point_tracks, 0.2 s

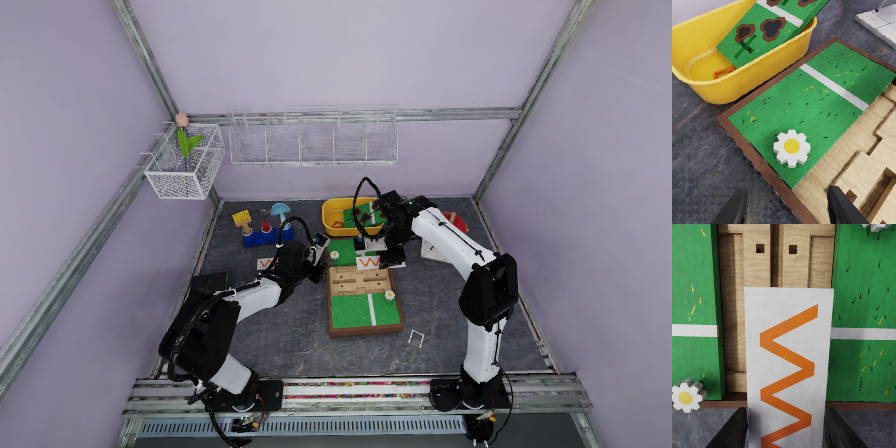R 140 112 859, -26 62 74, -7 -77 63, 45. L -38 115 905, 54 -18 82, 77 50 -40, 48. Camera 877, -1 -64 -77
0: (397.2, 237.4, 0.771)
1: (382.8, 269.1, 0.839)
2: (379.1, 251.4, 0.880)
10: (300.8, 270.4, 0.806)
11: (332.4, 264.7, 0.891)
12: (316.7, 253.3, 0.918)

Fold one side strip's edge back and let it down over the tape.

0: (397.2, 237.5, 0.771)
1: (382.5, 267.6, 0.843)
2: (379.4, 252.8, 0.876)
10: (300.9, 270.7, 0.804)
11: (332.8, 265.8, 0.888)
12: (317.0, 254.0, 0.917)
